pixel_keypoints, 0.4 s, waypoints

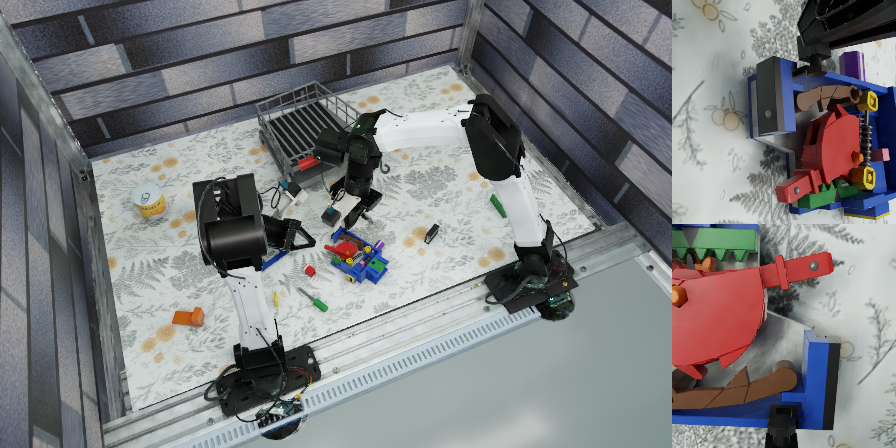R 33 -8 1121, -12 74 67, -81 -46 36, 11. L -58 42 1091, 80 26 54, 55 3 -83, 0. Camera 955, 0 -59 -81

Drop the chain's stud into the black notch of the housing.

R523437505520502506511495504 L428507500477528500472527500
